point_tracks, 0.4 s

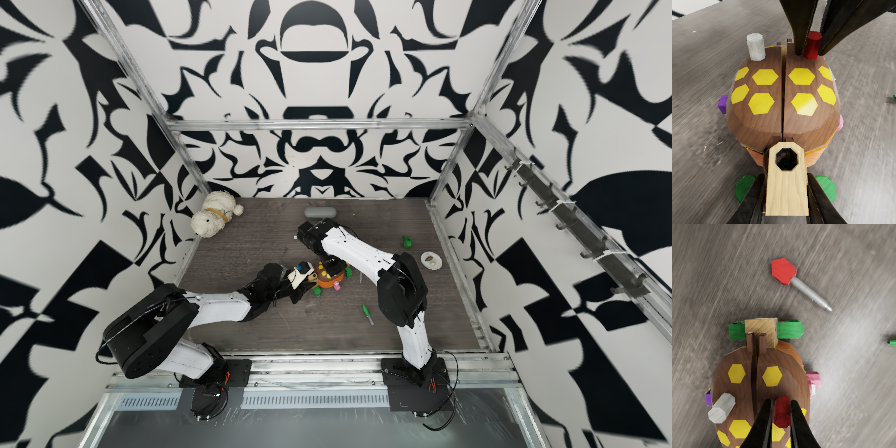R 2 153 761, 22 48 85, 50 69 -52, 12. L -92 211 780, 74 -4 67, 52 66 -53, 26. Camera 801, 1 -63 -78
0: (328.2, 254.7, 0.659)
1: (334.4, 263.0, 0.769)
2: (338.7, 270.1, 0.752)
10: (281.6, 289.1, 0.699)
11: (314.1, 286.2, 0.768)
12: (308.4, 276.2, 0.792)

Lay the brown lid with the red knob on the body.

0: (328.5, 254.9, 0.657)
1: (335.5, 264.8, 0.764)
2: (338.3, 269.3, 0.753)
10: (281.4, 288.9, 0.699)
11: (312.0, 282.6, 0.776)
12: (309.4, 278.2, 0.786)
